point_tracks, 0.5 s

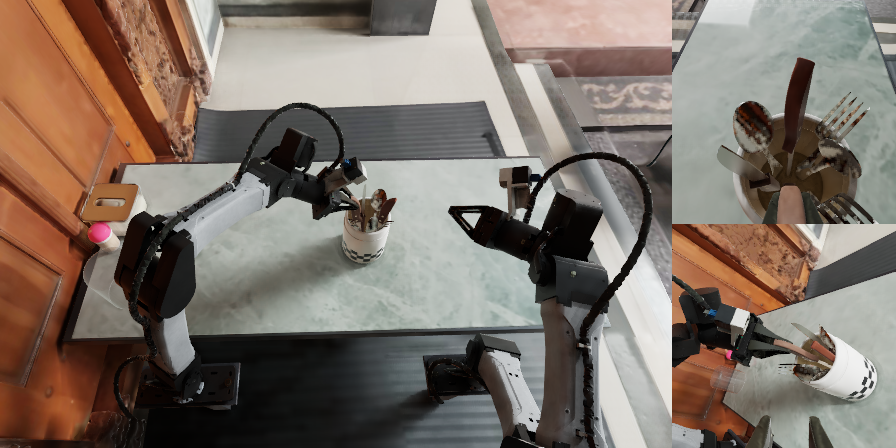R 222 -21 695, -67 -40 62, 63 12 77, 23. L 37 -45 840, 81 25 53, 8 85 -52, 12. Camera 892, 1 -51 -86
0: (522.0, 241.0, 0.621)
1: (453.2, 210.9, 0.679)
2: (462.3, 214.4, 0.712)
10: (306.5, 187.7, 0.777)
11: (353.6, 209.8, 0.832)
12: (352.1, 197.9, 0.849)

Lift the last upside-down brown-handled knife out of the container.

0: (522.1, 240.9, 0.621)
1: (453.1, 210.9, 0.678)
2: (462.3, 214.4, 0.712)
10: (306.5, 187.4, 0.775)
11: (354.2, 213.1, 0.825)
12: (351.8, 194.0, 0.852)
